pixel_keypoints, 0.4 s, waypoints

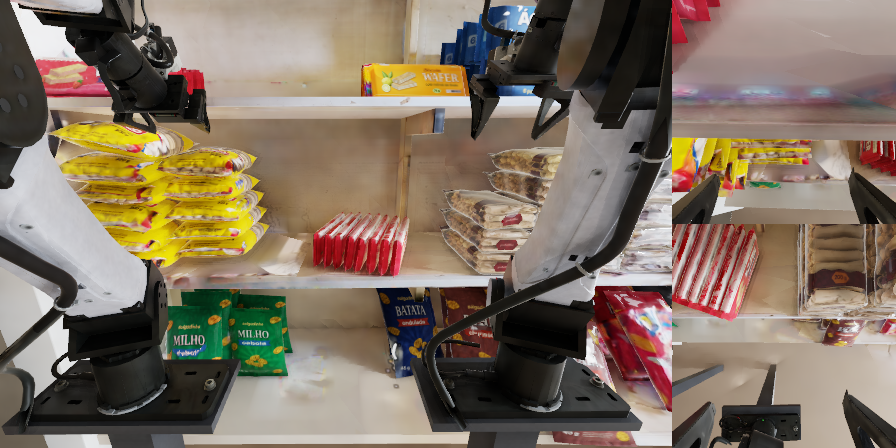R 264 -144 435, 0 71 71, 100 -1 2, 92. L -284 -175 510, -1 25 97, 100 -1 1, 92. Camera 298, -1 -96 -29

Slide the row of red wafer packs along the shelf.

R705243502629375504695367523 L304293485382365485322356498
